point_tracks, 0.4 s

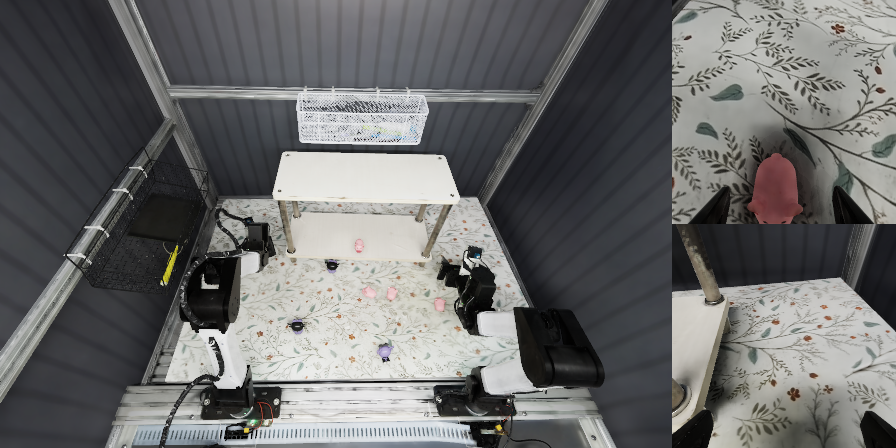R 396 124 926, 14 -52 84, 99 13 -9, 94. L -283 84 1029, -29 -7 96, 92 -29 25, 65. Camera 885, 1 -64 -77
0: (467.8, 288.8, 0.825)
1: (440.7, 259.8, 0.930)
2: (476.8, 264.7, 0.921)
10: (258.1, 252.8, 0.914)
11: (268.8, 243.6, 1.040)
12: (245.4, 250.9, 1.018)

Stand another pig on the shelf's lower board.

0: (467.8, 288.7, 0.825)
1: (440.7, 259.8, 0.930)
2: (476.8, 264.7, 0.921)
10: (257.4, 254.4, 0.934)
11: (268.1, 246.0, 1.059)
12: (246.8, 252.3, 1.040)
